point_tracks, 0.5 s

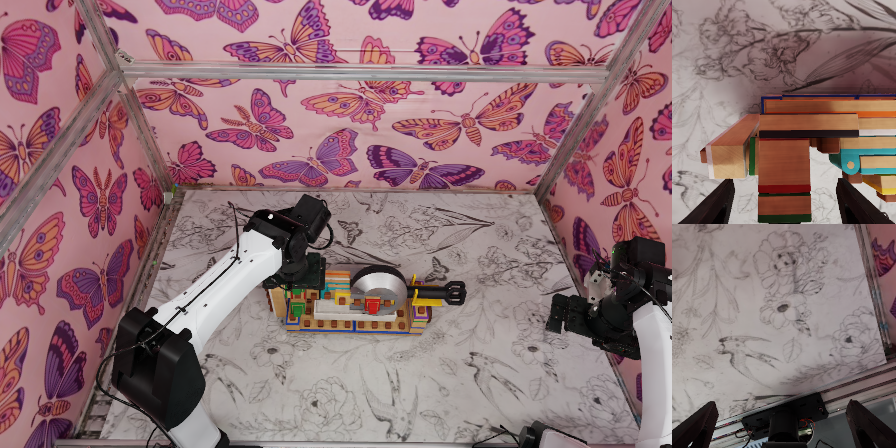R 443 204 712, 6 49 87, 93 30 -23, 93. L -81 121 816, 0 42 91, 100 3 -2, 74. Camera 879, 1 -64 -77
0: (613.5, 316.7, 0.608)
1: (544.6, 324.1, 0.726)
2: (610.6, 346.4, 0.699)
10: (291.4, 262.6, 0.707)
11: (319.9, 281.9, 0.815)
12: (275.3, 280.7, 0.817)

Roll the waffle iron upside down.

0: (613.5, 316.7, 0.608)
1: (544.2, 323.8, 0.726)
2: (611.1, 346.5, 0.699)
10: (292.5, 263.2, 0.715)
11: (319.6, 282.4, 0.824)
12: (274.8, 280.3, 0.824)
